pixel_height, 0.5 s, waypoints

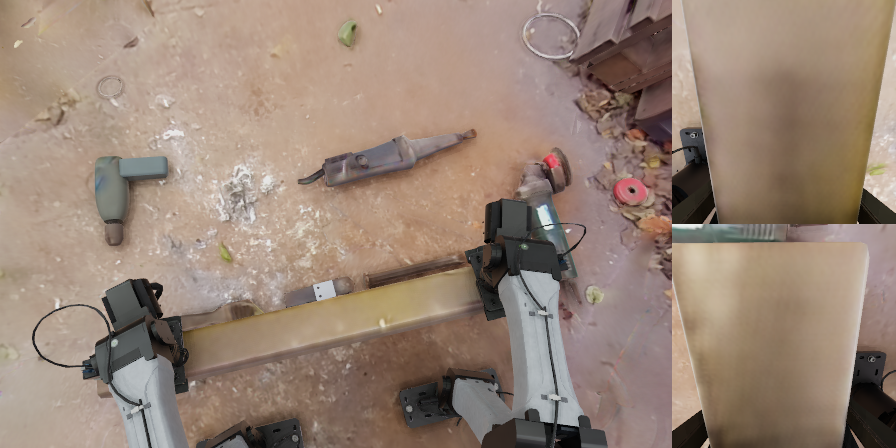R 292 814 153, 23 97 2, 21 -3 -98, 81. L -301 816 18, -24 97 -9, -23 3 97, 78. Camera 949, 0 95 32, 100 0 0

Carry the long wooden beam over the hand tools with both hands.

R486301083499498500459 L180374079500500497459
